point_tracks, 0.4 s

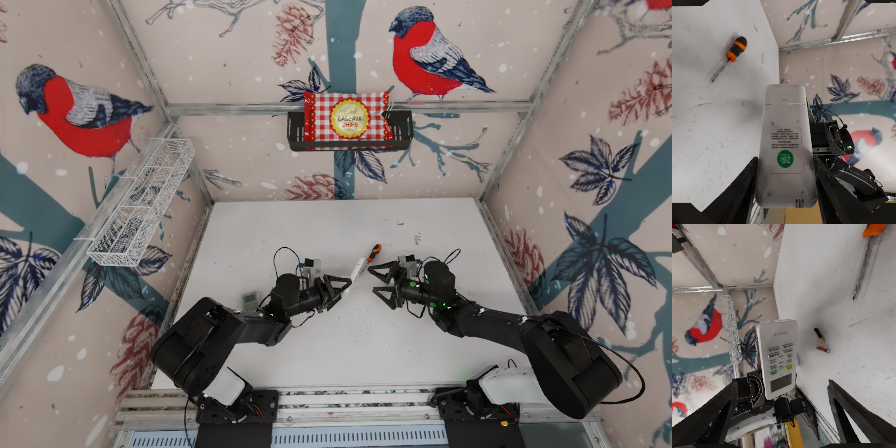R 109 160 818, -86 -16 49, 21 75 62, 90. L 27 178 812, 90 -21 38, 18 -62 -76, 54. Camera 875, 0 -64 -77
0: (416.1, 291.7, 0.759)
1: (371.6, 267.4, 0.784)
2: (376.6, 291.9, 0.852)
10: (305.7, 300.2, 0.766)
11: (348.4, 280.9, 0.784)
12: (342.9, 292.7, 0.840)

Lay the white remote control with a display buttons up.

0: (409.9, 284.8, 0.767)
1: (369.7, 256.6, 0.760)
2: (366.8, 277.8, 0.844)
10: (305.0, 292.7, 0.766)
11: (346.2, 271.3, 0.776)
12: (345.4, 282.3, 0.821)
